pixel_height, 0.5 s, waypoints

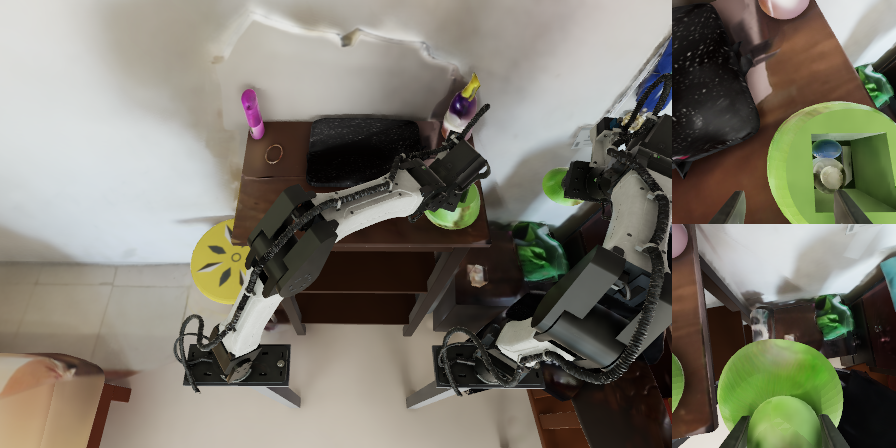R 458 671 437, 10 84 53, 98 0 -19, 39. L 202 735 478, 26 77 58, 91 0 -41, 51. Camera 844, -2 89 47, 100 2 0

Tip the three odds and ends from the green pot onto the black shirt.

R577184173500500500461 L438184109502499500499
